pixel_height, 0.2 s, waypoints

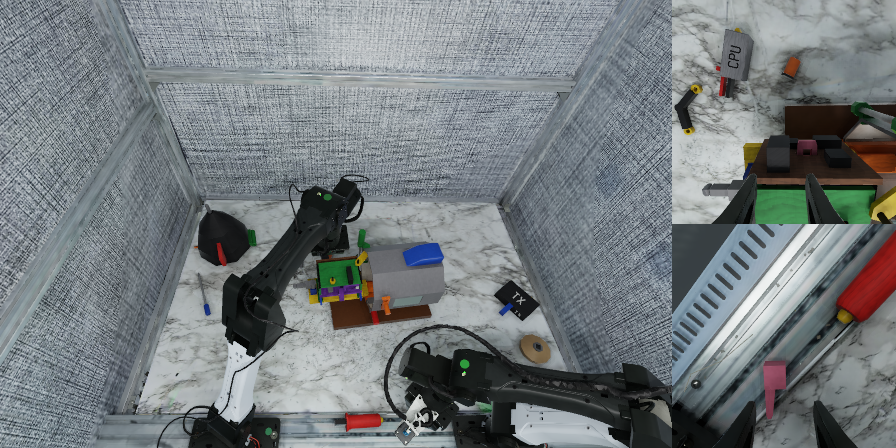R 211 850 130, -20 96 -18, -66 0 75, 42. L -7 710 482, -3 97 24, 99 0 12, 35. Camera 900, 2 78 63, 100 -3 0

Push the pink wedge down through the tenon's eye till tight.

R420416050496497497501 L326251190500500500501
